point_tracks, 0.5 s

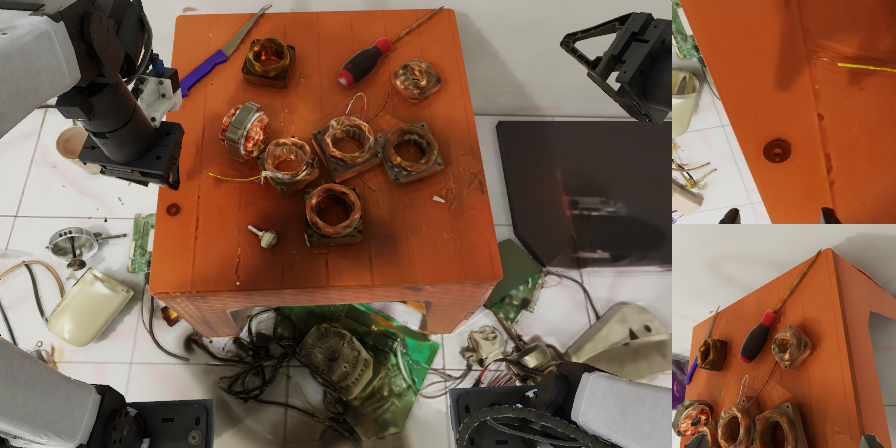R 276 -183 522, -47 -46 75, 74 26 62, 68. L -225 -56 602, 2 41 91, 98 15 -9, 36. Camera 615, 2 -37 -93
0: (700.2, 84.6, 0.433)
1: (569.2, 38.2, 0.495)
2: (601.5, 76.1, 0.550)
10: (117.2, 123.3, 0.492)
11: (180.3, 183.3, 0.599)
12: (138.1, 177.0, 0.604)

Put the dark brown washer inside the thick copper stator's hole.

0: (700.4, 84.5, 0.432)
1: (569.1, 37.9, 0.495)
2: (601.8, 76.0, 0.550)
10: (114.1, 127.9, 0.482)
11: (176.3, 185.7, 0.591)
12: (133.2, 179.4, 0.594)
